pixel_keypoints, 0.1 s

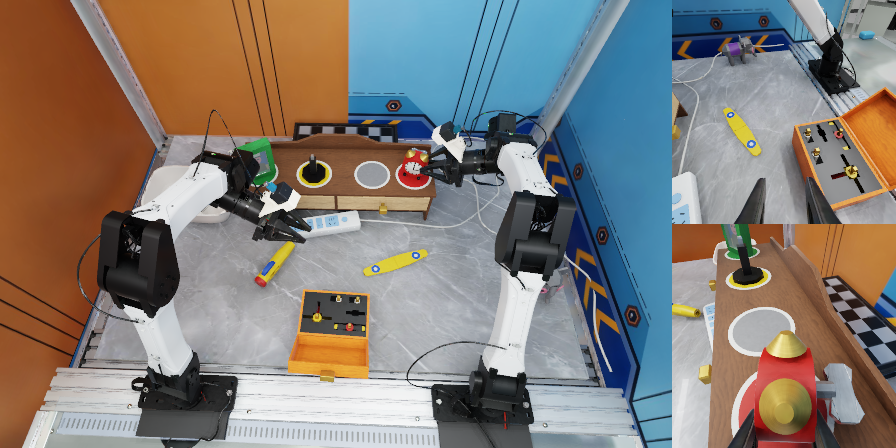R 222 -145 973, -86 -1 51, 32 -79 52, 34. L -69 19 818, 88 45 13, -32 79 -53, 28. Camera 905, -2 -54 -84

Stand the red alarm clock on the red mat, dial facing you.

R639408500586428497591398503 L415475500462530498472498502
